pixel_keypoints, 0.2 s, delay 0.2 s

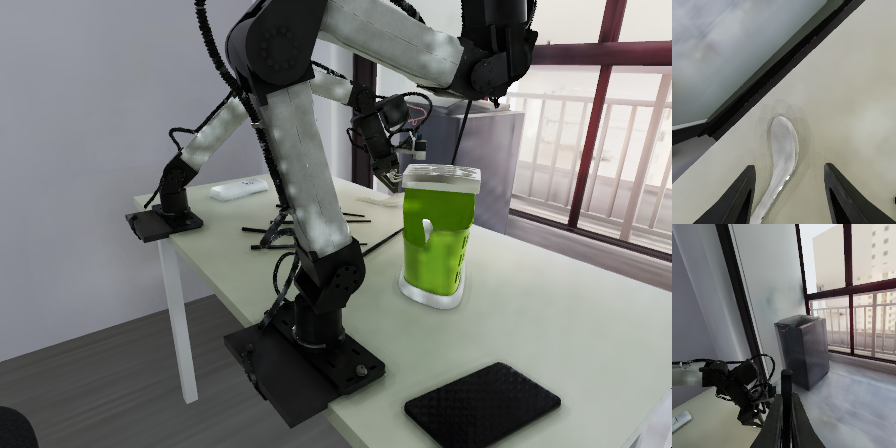R 251 -301 692, 18 -50 85, 97 22 -8, 7. L 154 -102 1108, 40 87 29, -10 36 -93, 53. Camera 362, 0 -93 -36

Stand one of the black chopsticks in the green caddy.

R655284522640260519652264519 L527376523546440514550432502
